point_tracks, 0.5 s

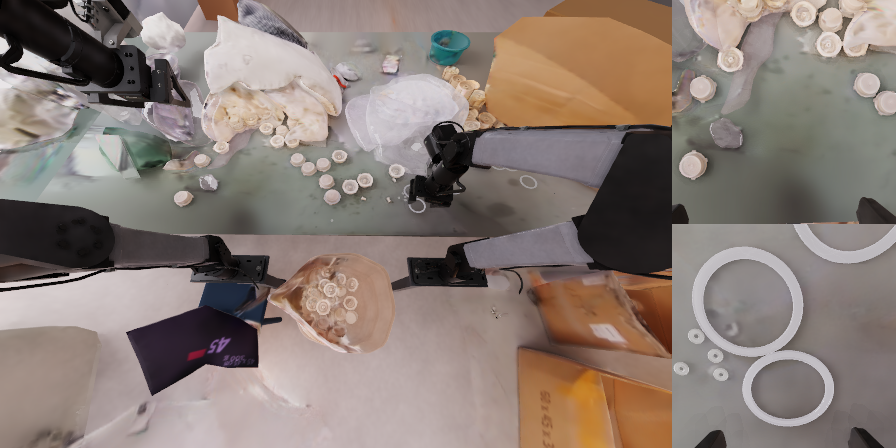R 272 -70 600, 2 34 94, 98 19 -9, 67. L -349 -245 373, 1 -10 99, 100 1 -1, 92. Camera 565, -1 -39 -92
0: (440.1, 181.3, 0.487)
1: (407.5, 199.7, 0.604)
2: (435.3, 204.6, 0.596)
10: (76.7, 51.5, 0.254)
11: (188.4, 100.5, 0.372)
12: (132.5, 100.3, 0.374)

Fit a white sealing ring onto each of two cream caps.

0: (442.2, 180.0, 0.483)
1: (408.8, 197.4, 0.601)
2: (437.1, 201.9, 0.594)
10: (76.6, 51.5, 0.254)
11: (188.3, 100.5, 0.372)
12: (132.5, 100.3, 0.374)
